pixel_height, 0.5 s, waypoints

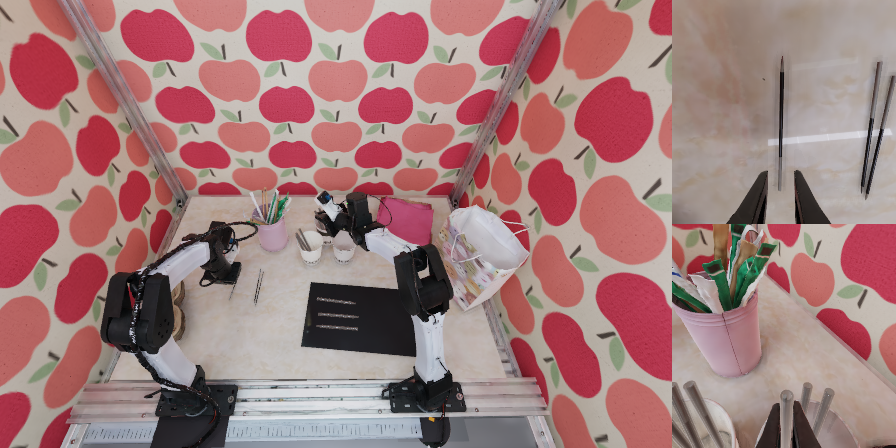R -48 739 629, -76 39 53, 54 -9 84, 7. L -332 847 436, 1 99 10, 100 0 -9, 18. Camera 890, 1 78 63, 100 -1 0

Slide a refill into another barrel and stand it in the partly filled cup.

R319219141498499501515 L231282043500499500501
